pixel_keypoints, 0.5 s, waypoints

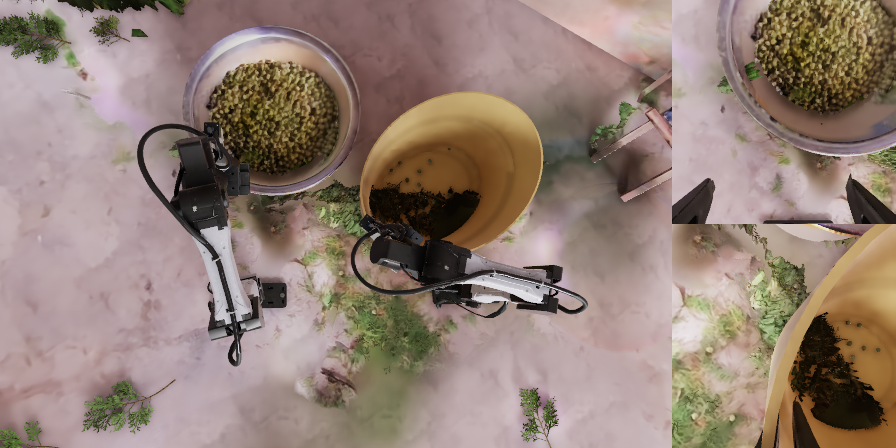R 118 31 1068, -29 -28 91, 60 -80 -6, 8. L -255 -116 983, -9 -34 94, 100 0 10, 92. Camera 1283, 10 -15 -98

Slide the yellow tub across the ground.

R565551496539531494544521496 L375443500
